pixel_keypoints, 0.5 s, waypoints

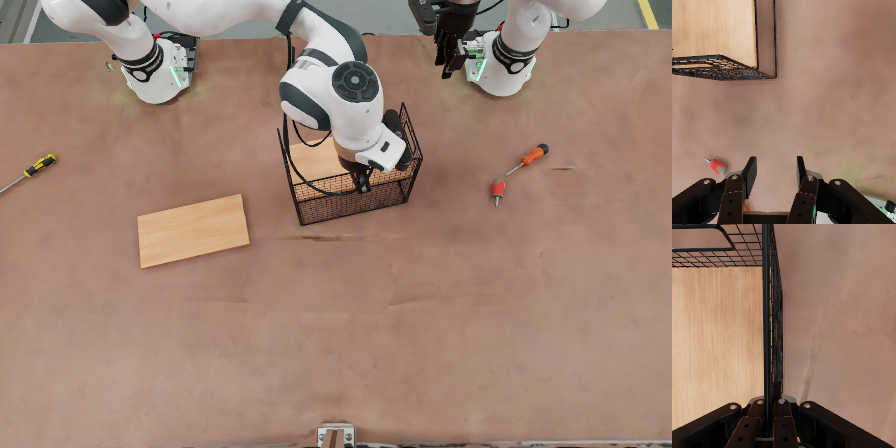R 50 -98 932, 7 32 94, 24 91 -33, 4. L 254 -369 965, 2 49 87, -20 -85 48, 44. Camera 1040, -2 -36 -93

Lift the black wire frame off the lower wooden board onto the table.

R522394504520416510527452495 L618198500602255498610279502
